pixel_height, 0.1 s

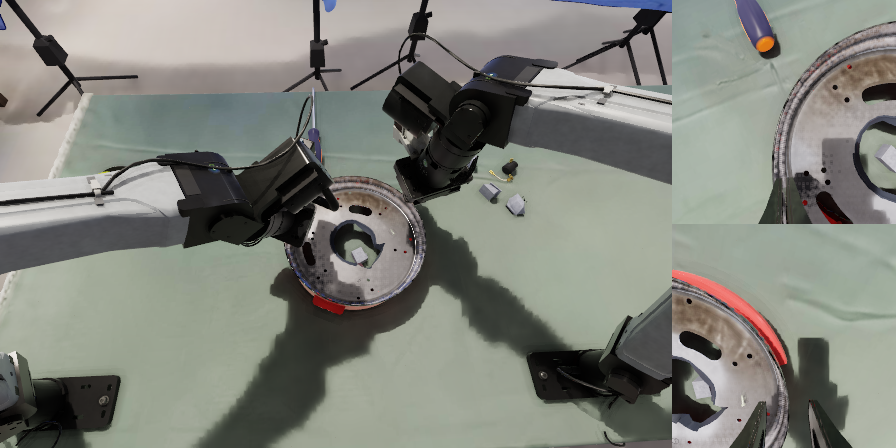R 153 486 305, -4 99 16, 94 -1 35, 32. L -57 497 269, 16 86 48, 93 3 -37, 4. Camera 589, 3 89 45, 100 -3 0

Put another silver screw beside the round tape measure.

R377212112494498499501 L240210106503482496496
